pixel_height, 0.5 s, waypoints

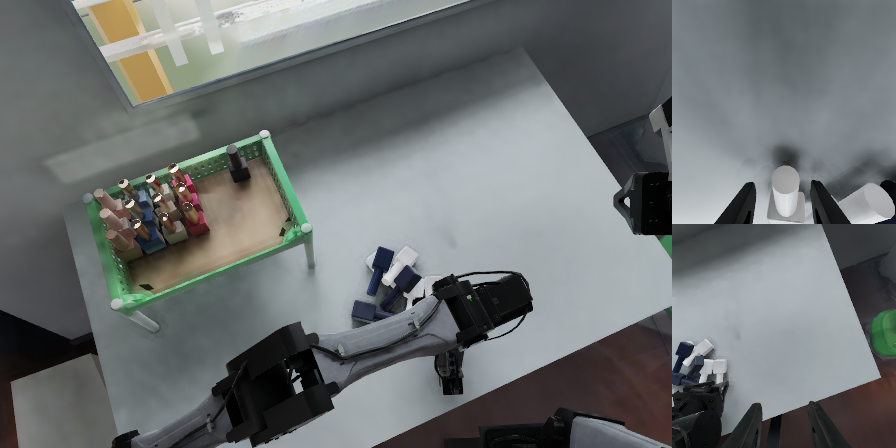R 366 557 269, -4 88 48, 100 2 5, 35. L 176 857 194, 7 96 26, -99 9 -5, 40. Camera 878, 0 92 39, 100 0 0

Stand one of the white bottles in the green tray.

R637199321500501499501 L440315022501497499463
